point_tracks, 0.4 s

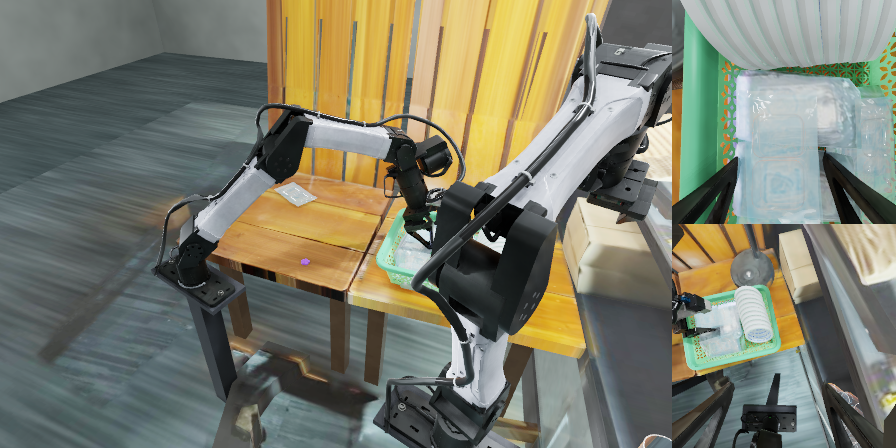R 371 -27 606, 30 47 83, 80 34 -49, 92. L 232 23 969, 43 83 36, -37 53 -76, 83. Camera 641, 0 -82 -58
0: (603.5, 156.7, 0.507)
1: (544.2, 194.2, 0.633)
2: (626.4, 218.3, 0.579)
10: (414.6, 191.0, 0.925)
11: (428.4, 246.0, 0.930)
12: (436.4, 222.5, 1.008)

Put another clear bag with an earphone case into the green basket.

0: (603.4, 156.7, 0.507)
1: (544.2, 194.2, 0.633)
2: (626.4, 218.2, 0.579)
10: (415.0, 180.0, 0.910)
11: (430.1, 235.7, 0.915)
12: (438.0, 212.0, 0.993)
